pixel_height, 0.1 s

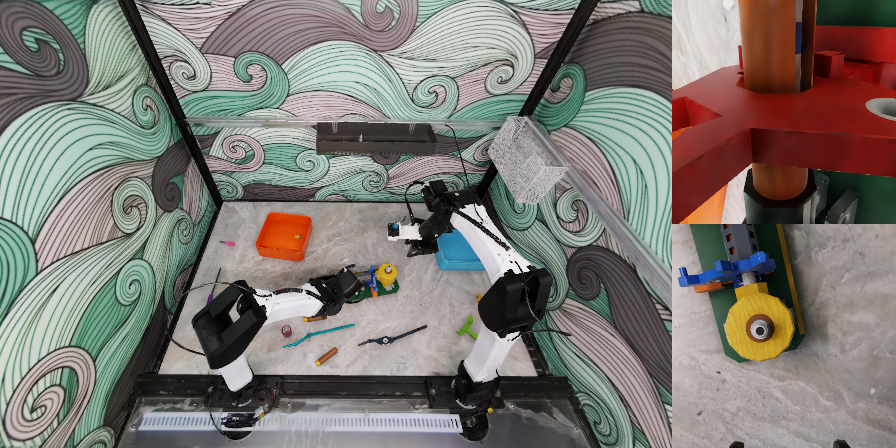R 230 689 488, -32 94 11, 2 -10 99, 41. L -29 819 432, -12 72 69, 14 70 -71, 26. Camera 887, 0 76 65, 100 -1 0

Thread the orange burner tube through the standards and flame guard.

R409248198500500500501 L327285068499499501495
